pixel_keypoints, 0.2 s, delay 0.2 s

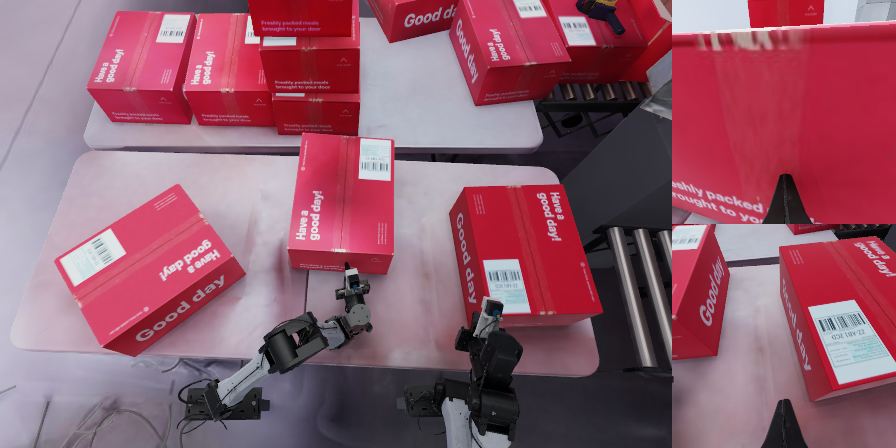R 337 223 959, 15 -51 85, 98 17 -6, 0. L 33 129 1213, -20 -89 40, 98 -18 10, 0. Camera 1248, 1 -42 -91

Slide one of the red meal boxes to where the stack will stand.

R647696500 L523623499520564500514566500
